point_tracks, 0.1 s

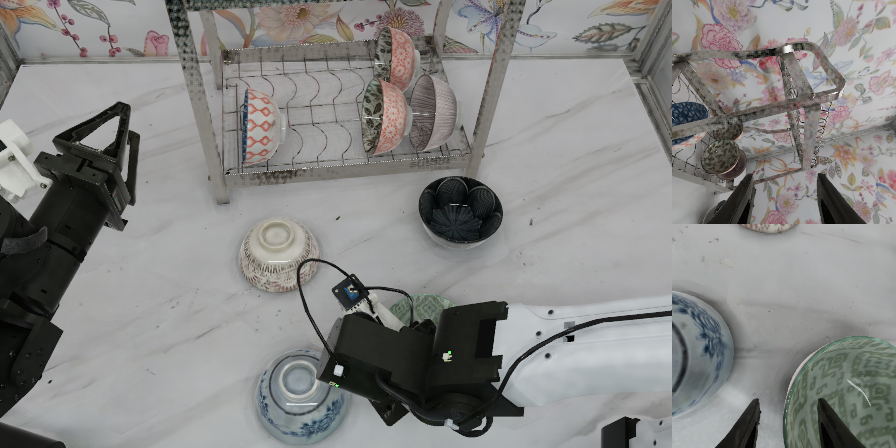R 65 159 688, -11 9 99, 80 -58 14, 42. L -213 -97 594, 31 -84 44, 12 -42 -90, 46. Camera 708, 0 -58 -81
0: (417.4, 377.5, 0.570)
1: (370.5, 376.3, 0.684)
2: (412.5, 343.8, 0.693)
10: (63.5, 229.0, 0.542)
11: (117.6, 108.4, 0.564)
12: (130.7, 145.7, 0.624)

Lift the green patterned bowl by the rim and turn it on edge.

0: (415.0, 377.9, 0.571)
1: (368.5, 377.6, 0.685)
2: (409.2, 345.4, 0.695)
10: (63.5, 229.1, 0.542)
11: (117.5, 108.3, 0.564)
12: (130.7, 145.5, 0.624)
